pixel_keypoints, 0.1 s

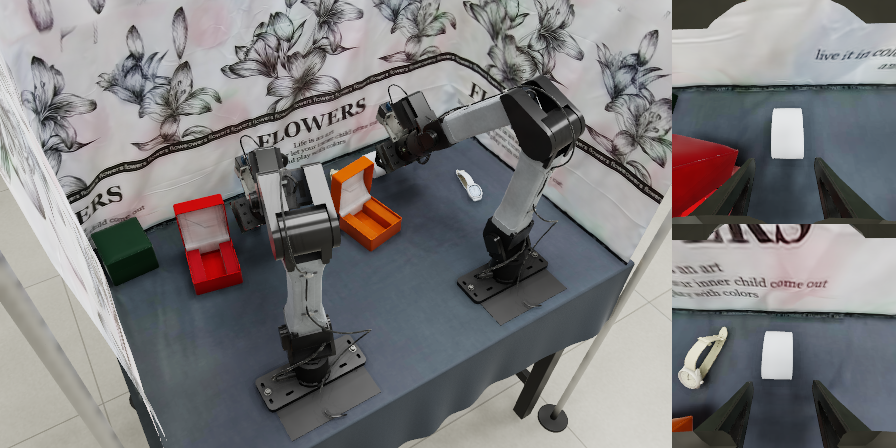R 128 -161 1387, -34 9 94, 85 -41 35, 63. L -180 -25 1265, -36 11 93, 85 -36 37, 63. Camera 962, 0 -69 -72

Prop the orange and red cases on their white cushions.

R575359466536397463560364469 L429437467430438471397471467
